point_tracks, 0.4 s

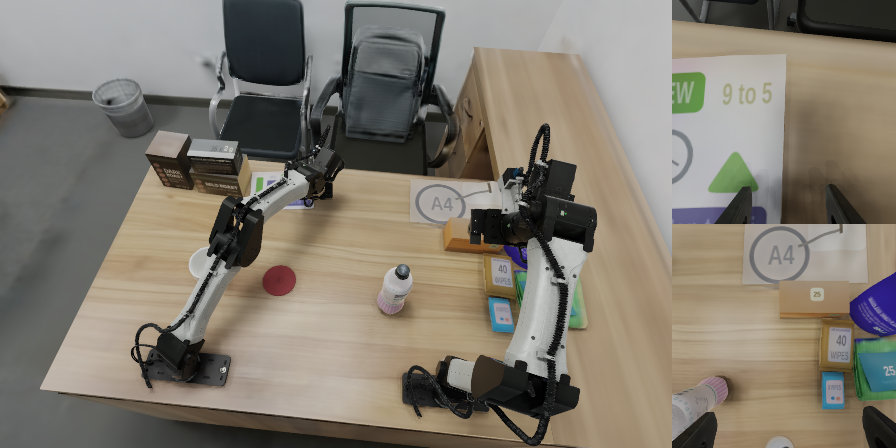R 330 14 757, 1 7 100, 100 7 -2, 94. L -64 -107 1151, -4 0 100, 100 -1 4, 47. Camera 942, 3 -54 -84
0: (523.2, 226.9, 0.637)
1: (466.9, 228.8, 0.758)
2: (521.9, 232.5, 0.756)
10: (314.9, 186.4, 1.031)
11: (326.3, 190.3, 1.152)
12: (305.0, 190.5, 1.149)

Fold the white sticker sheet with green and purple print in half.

10: (312.8, 187.4, 1.040)
11: (324.1, 192.4, 1.162)
12: (303.2, 192.1, 1.159)
